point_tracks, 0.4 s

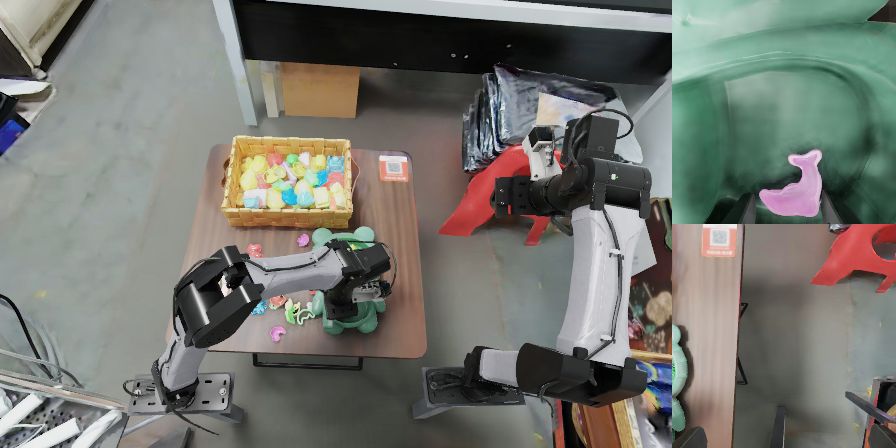R 339 -45 748, -3 1 100, 100 1 3, 92. L 4 193 940, -3 50 86, 18 85 -49, 38. Camera 933, 2 -50 -87
0: (556.5, 193.9, 0.628)
1: (489.2, 199.4, 0.746)
2: (548.7, 199.8, 0.749)
10: (339.7, 288.2, 0.836)
11: (340.1, 319.1, 0.925)
12: (335.5, 295.2, 0.954)

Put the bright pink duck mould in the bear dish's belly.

0: (556.5, 193.9, 0.627)
1: (489.2, 199.4, 0.746)
2: (548.7, 199.8, 0.749)
10: (305.6, 290.2, 0.762)
11: (309.6, 323.4, 0.852)
12: (306.2, 297.4, 0.880)
